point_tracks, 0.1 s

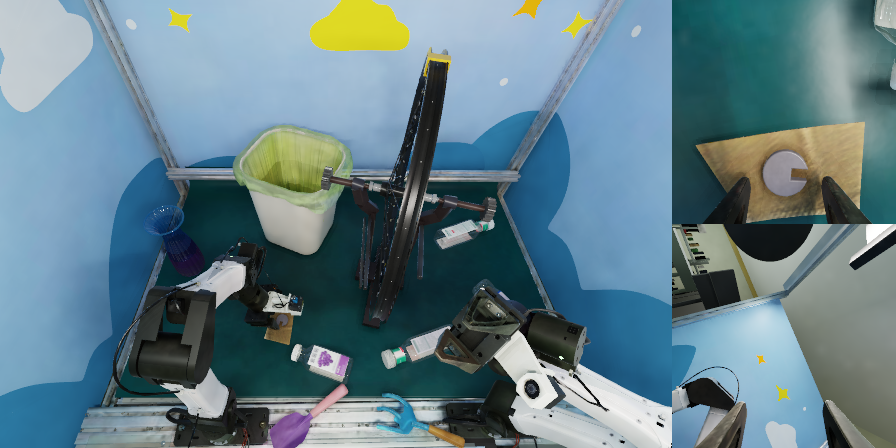R 151 142 408, -73 -6 -68, 44 -80 -40, 53. L -154 249 875, 38 62 69, -16 78 -61, 49. Camera 870, 3 -62 -79
0: (495.1, 323.7, 0.490)
1: (440.5, 356.8, 0.423)
2: (475.3, 317.6, 0.393)
10: (253.4, 296.2, 0.792)
11: (274.9, 329.7, 0.854)
12: (281.8, 305.2, 0.896)

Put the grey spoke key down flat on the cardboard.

0: (495.2, 323.8, 0.490)
1: (440.4, 357.2, 0.423)
2: (475.6, 317.4, 0.393)
10: (252.2, 293.9, 0.783)
11: (273.6, 328.0, 0.845)
12: (280.7, 303.4, 0.887)
